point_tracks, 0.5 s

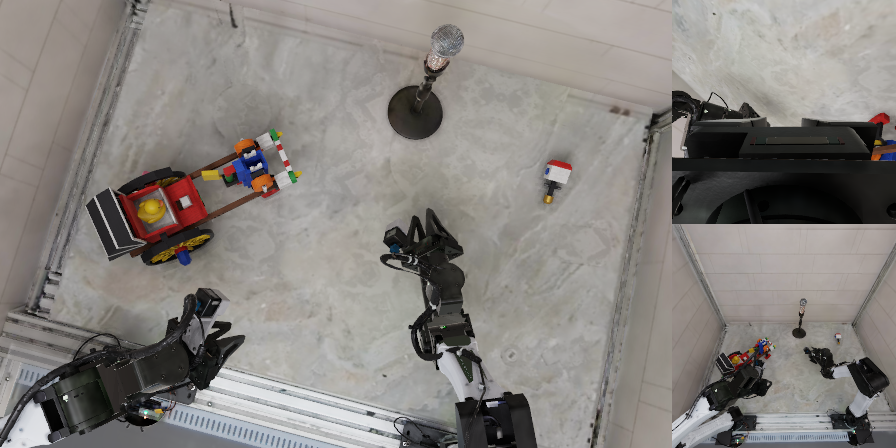R 168 -11 1059, -9 -86 50, -67 42 61, 32. L -169 179 892, 64 -19 75, -71 -51 48, 30. Camera 1139, 0 -13 -99
0: (434.9, 275.3, 0.999)
1: (434.3, 212.5, 1.043)
2: (413.4, 224.1, 1.075)
10: (167.1, 363.0, 0.803)
11: (221.8, 325.7, 0.904)
12: (241.0, 344.4, 0.881)

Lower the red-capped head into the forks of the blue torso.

0: (507.8, 265.9, 1.001)
1: (515.0, 217.4, 1.077)
2: (486.2, 219.9, 1.090)
10: (167.1, 363.0, 0.803)
11: (221.9, 325.7, 0.904)
12: (241.0, 344.3, 0.881)
